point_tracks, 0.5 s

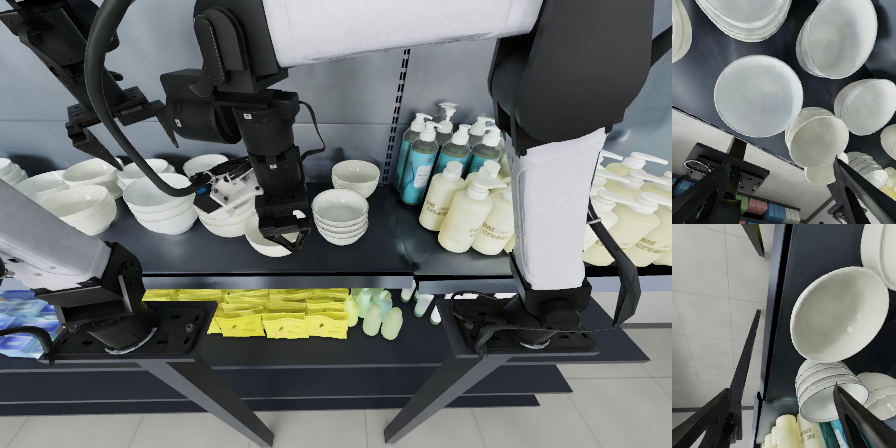R -73 -1 386, 2 65 76, -19 -74 65, 91. L -345 -131 428, 7 62 78, 77 -54 36, 91. Camera 389, 2 -75 -66
0: (275.4, 160.1, 0.295)
1: (294.0, 250.7, 0.350)
2: (289.2, 200.2, 0.422)
10: (86.8, 79.5, 0.334)
11: (176.9, 139.6, 0.448)
12: (112.3, 165.9, 0.408)

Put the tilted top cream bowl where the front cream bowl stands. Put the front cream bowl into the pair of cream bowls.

0: (275.6, 141.7, 0.277)
1: (288.5, 240.2, 0.334)
2: (285.7, 188.0, 0.404)
10: (86.9, 79.6, 0.334)
11: (177.1, 139.5, 0.448)
12: (112.3, 165.9, 0.408)
